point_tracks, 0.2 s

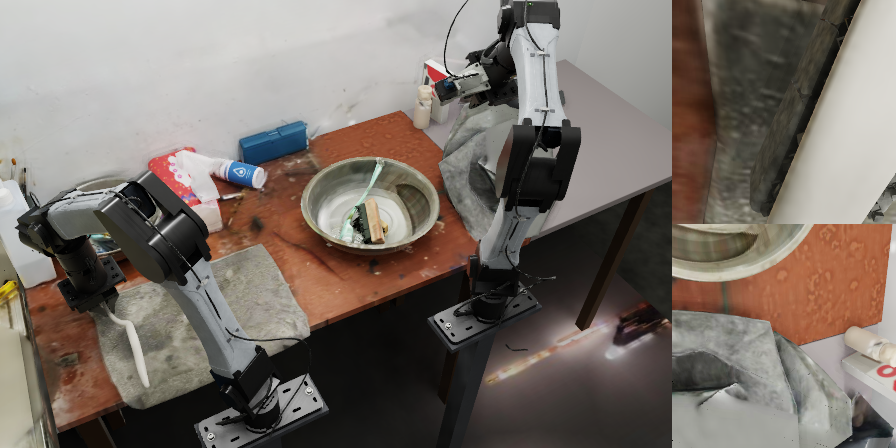R 254 -233 1213, -27 33 91, -37 -90 21, 21. L -416 156 1184, 7 67 74, 80 -47 36, 10. Camera 1007, 0 -70 -71
0: (504.3, 63.9, 1.104)
1: (476.4, 108.7, 1.209)
2: (467.3, 89.8, 1.217)
10: (84.3, 268.7, 1.096)
11: (115.2, 305.5, 1.189)
12: (99.9, 314.0, 1.178)

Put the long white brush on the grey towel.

0: (504.2, 63.9, 1.104)
1: (476.3, 108.7, 1.209)
2: (467.1, 89.7, 1.217)
10: (86.6, 276.5, 1.113)
11: (117.0, 314.0, 1.204)
12: (104.1, 321.3, 1.195)
